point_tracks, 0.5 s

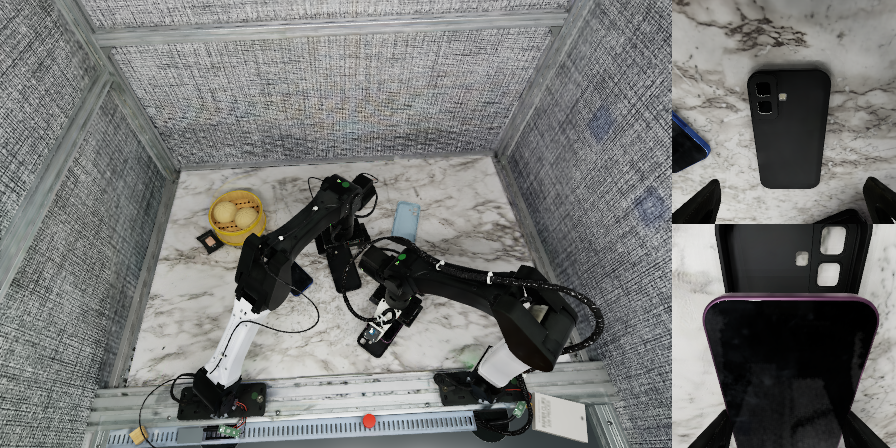R 147 223 894, 4 56 83, -78 -50 37, 71. L 15 69 955, 0 56 83, 97 -21 14, 93. Camera 921, -3 -55 -83
0: (398.7, 293.0, 0.794)
1: (408.7, 322.2, 0.877)
2: (378.7, 300.9, 0.911)
10: (341.9, 224.7, 0.856)
11: (361.4, 244.8, 0.963)
12: (321.2, 253.9, 0.947)

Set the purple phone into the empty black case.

0: (394.8, 297.6, 0.785)
1: (402.7, 324.5, 0.872)
2: (376.4, 305.5, 0.900)
10: (341.9, 224.7, 0.856)
11: (361.5, 244.8, 0.963)
12: (321.0, 254.0, 0.947)
